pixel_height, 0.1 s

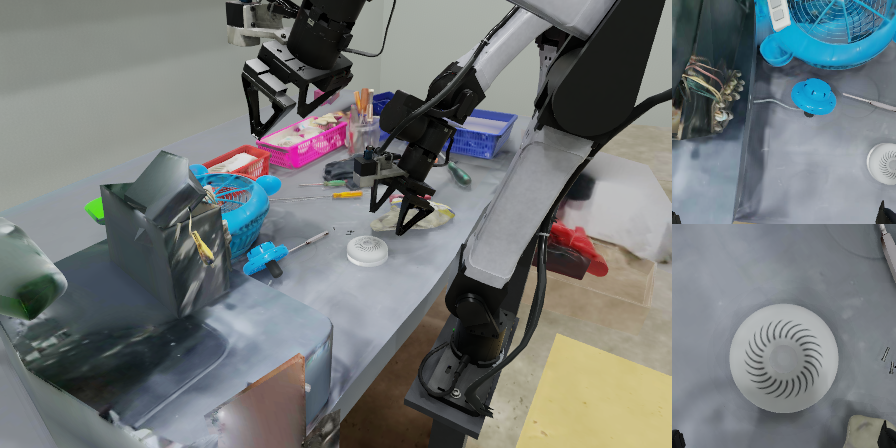R 96 419 711, -43 88 -19, -40 1 92, 91. L -66 168 529, -43 87 24, 50 0 86, 92. Camera 494, 0 52 85, 100 0 0

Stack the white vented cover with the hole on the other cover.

R389203104498500505501 L283117326
